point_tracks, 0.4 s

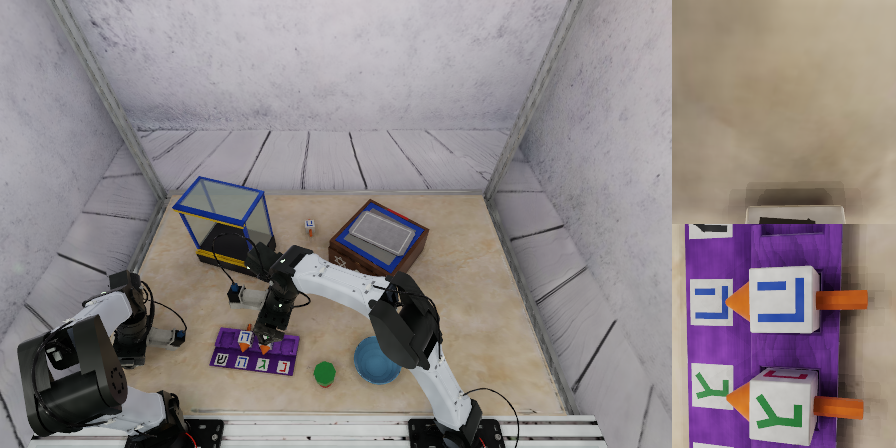R -161 245 837, -37 72 59, 11 -59 80, 82. L -500 313 859, -36 67 65, 19 74 -65, 72. Camera 879, 0 -65 -76
0: (282.4, 296.2, 0.767)
1: (262.7, 344.8, 0.796)
2: (273.9, 309.4, 0.878)
10: (131.8, 328.4, 0.781)
11: (128.9, 370.3, 0.829)
12: (136.1, 334.0, 0.889)

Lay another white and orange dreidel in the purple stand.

0: (282.4, 296.1, 0.767)
1: (262.7, 344.8, 0.796)
2: (274.0, 309.4, 0.878)
10: (113.9, 315.0, 0.749)
11: (138.0, 348.4, 0.828)
12: (132.3, 315.8, 0.869)
